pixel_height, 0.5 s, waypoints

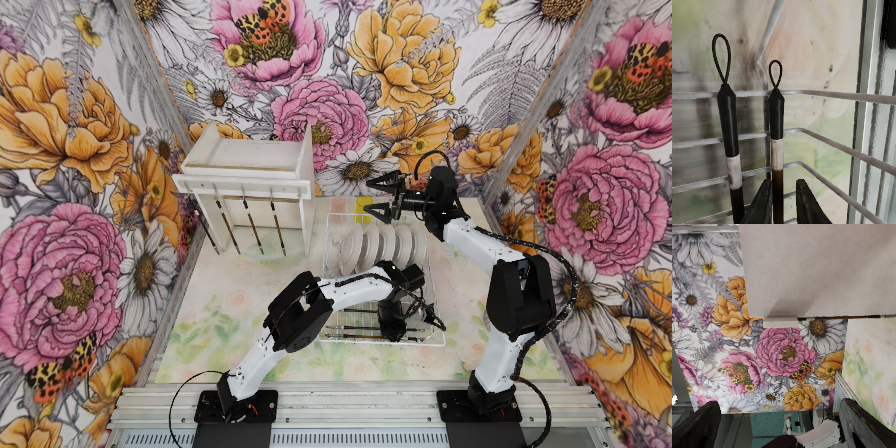R 90 542 562, -99 1 14, 1 100 -2, 87. L 167 827 289, 21 92 -33, -4 -33 -94, 17. Camera 873, 0 76 65, 100 0 0

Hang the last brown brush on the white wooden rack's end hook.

R369197331500500500499 L394331070502497492499
